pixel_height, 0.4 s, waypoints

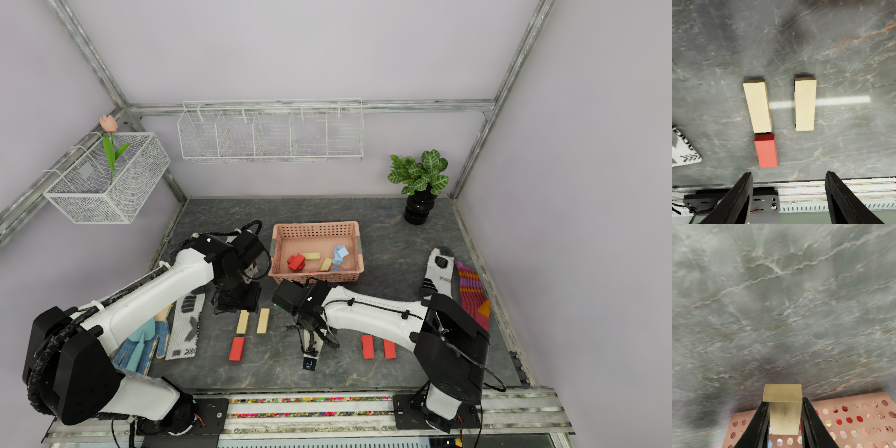R -46 721 254, -1 96 27, -98 -6 16, 24. L -243 676 267, 0 100 -8, 100 -1 -6, 54. Camera 790, 0 77 64, 100 0 0

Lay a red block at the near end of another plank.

R323322054498496493476 L256291129498506503501
